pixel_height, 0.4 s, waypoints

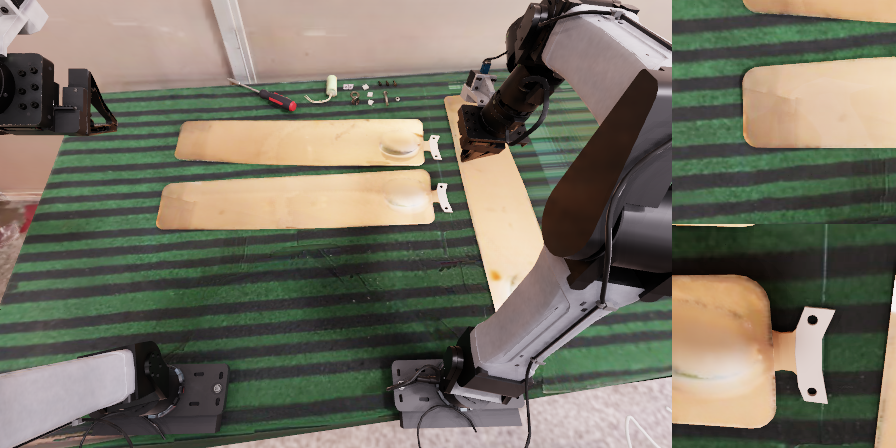R 239 448 373, -13 99 10, 99 13 3, 0. L -310 278 275, -1 90 43, 100 0 1, 95. Camera 587, 1 89 46, 100 -1 0

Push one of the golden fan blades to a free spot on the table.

R449168066490496505500
